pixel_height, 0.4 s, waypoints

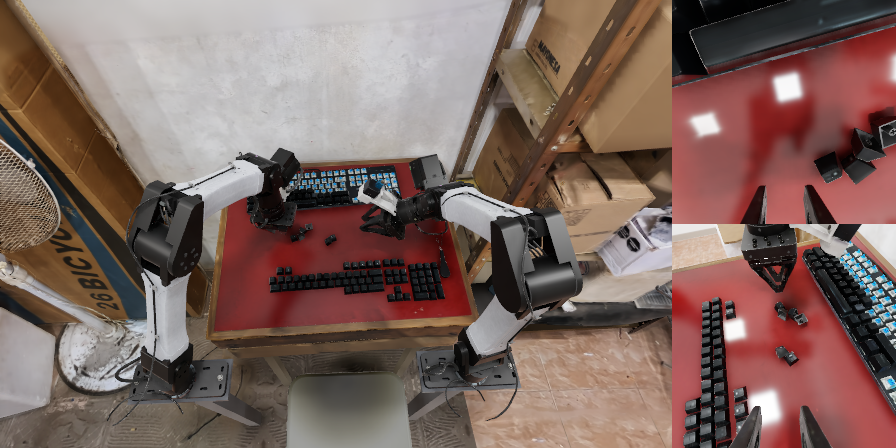R 62 741 483, -80 59 11, 18 6 98, 28. L -158 817 512, 1 100 4, 99 -1 -15, 26. Camera 853, -1 84 54, 100 1 0

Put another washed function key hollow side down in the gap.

R366218121506501500499 L279231035499500500499
